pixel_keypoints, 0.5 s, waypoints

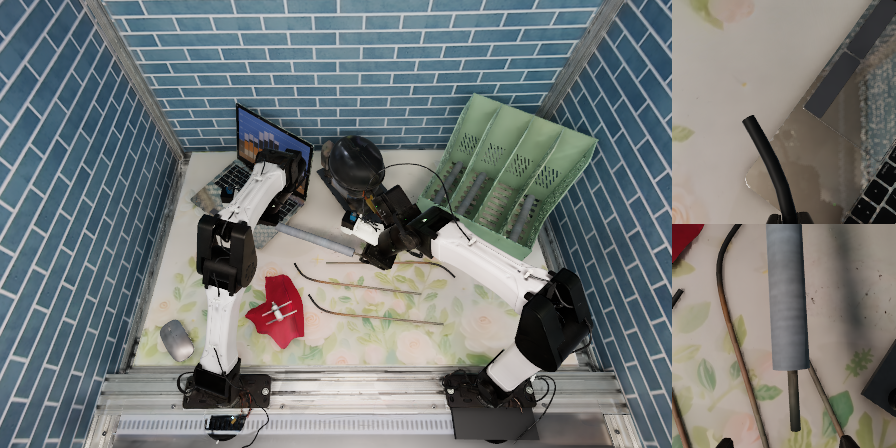R 77 67 869, -43 28 86, 41 -79 46, 47. L -216 -11 966, -51 45 74, 0 -86 52, 5. Camera 935, -2 -51 -86

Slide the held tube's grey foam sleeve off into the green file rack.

R557525501523562497534524502 L437462494420491492420499496
